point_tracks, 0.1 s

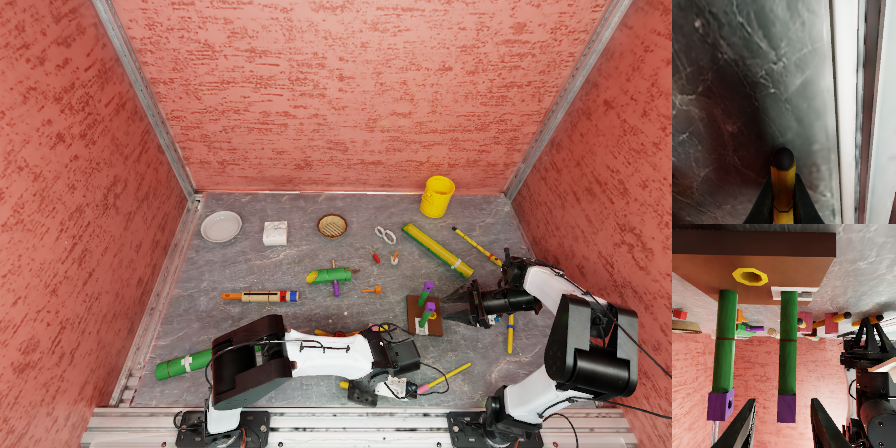R 274 210 825, -86 26 45, -8 79 -61, 36. L 62 396 801, -3 63 78, -20 76 -62, 14. Camera 883, 1 -63 -77
0: (498.4, 301.2, 0.771)
1: (445.0, 298.1, 0.842)
2: (447.8, 319.5, 0.808)
10: (366.8, 374.4, 0.708)
11: (360.8, 395.9, 0.790)
12: (363.0, 381.0, 0.811)

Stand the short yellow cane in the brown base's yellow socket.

0: (498.4, 301.2, 0.771)
1: (445.0, 298.2, 0.842)
2: (447.8, 319.6, 0.808)
10: (366.8, 374.4, 0.708)
11: (361.3, 392.8, 0.795)
12: (362.5, 384.0, 0.807)
